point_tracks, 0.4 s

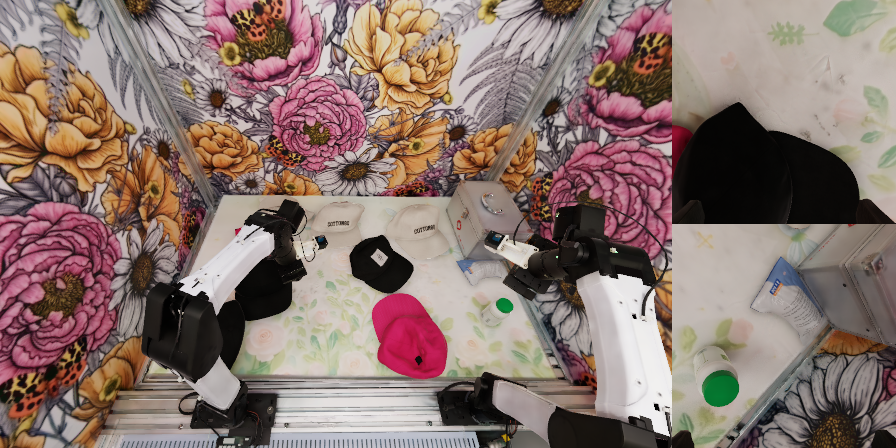R 443 106 622, 15 21 96, 59 -80 8, 92. L -127 126 757, 6 49 87, 42 78 -47, 78. Camera 795, 0 -64 -76
0: (551.8, 264.8, 0.506)
1: (506.8, 287.0, 0.617)
2: (531.4, 249.0, 0.626)
10: (283.2, 250.5, 0.652)
11: (298.7, 281.5, 0.734)
12: (287.4, 252.8, 0.780)

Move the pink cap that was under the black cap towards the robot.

0: (551.7, 264.9, 0.506)
1: (506.7, 287.2, 0.617)
2: (531.4, 248.9, 0.626)
10: (249.2, 225.7, 0.707)
11: (274.5, 248.5, 0.805)
12: (246.6, 238.6, 0.821)
